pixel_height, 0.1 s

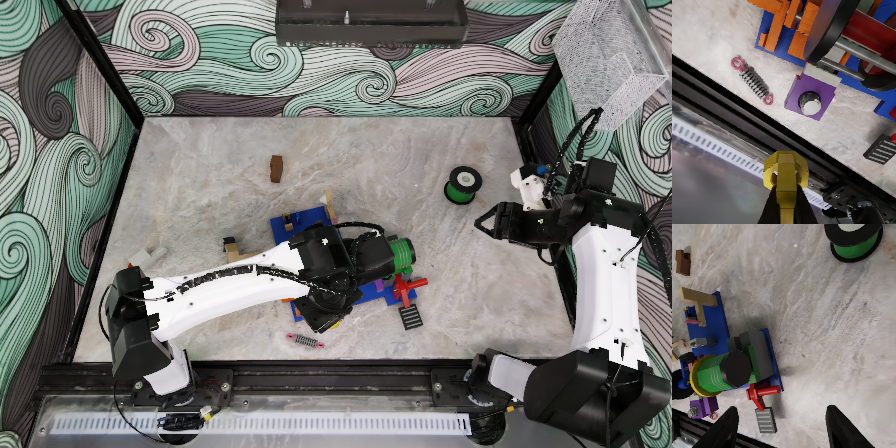R 307 669 359, -41 81 42, 89 45 0, 58. L -5 716 197, 2 100 -5, 79 1 61, 10. Camera 890, 1 88 48, 100 -1 0

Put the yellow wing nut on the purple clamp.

R492226221500500500499 L334304162505503500490
